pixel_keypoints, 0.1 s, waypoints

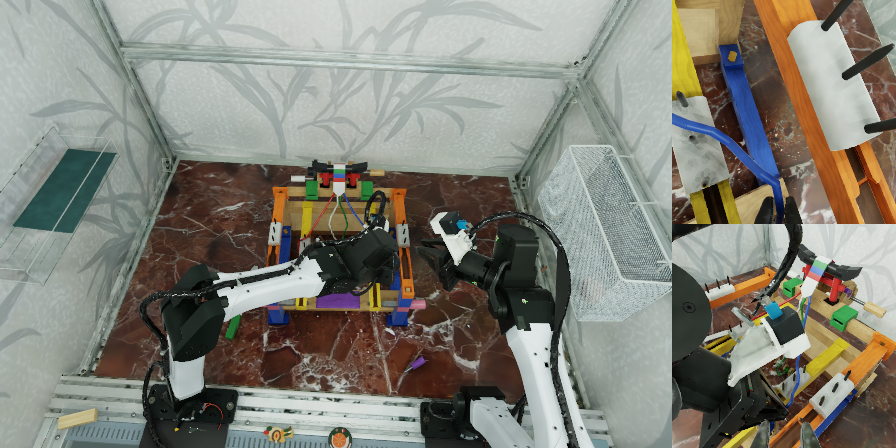R 174 47 786, -69 -31 66, 68 -60 42, 16. L 119 91 919, 50 -3 87, 86 7 -50, 5. Camera 967, 0 -57 -82

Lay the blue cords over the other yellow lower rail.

R642569500582542502591529498 L529568497556560498549561495
